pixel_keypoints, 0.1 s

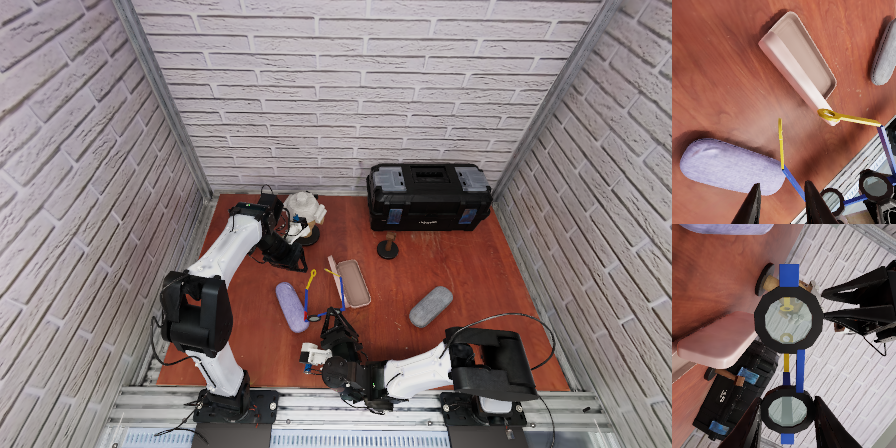R -2 235 781, -22 -67 70, -48 -55 -68, 37. L -102 121 846, 47 56 68, 80 6 -60, 31. Camera 900, 2 -62 -78

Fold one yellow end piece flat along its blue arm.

R510704500503640494495631506 L445543527475576528464573521
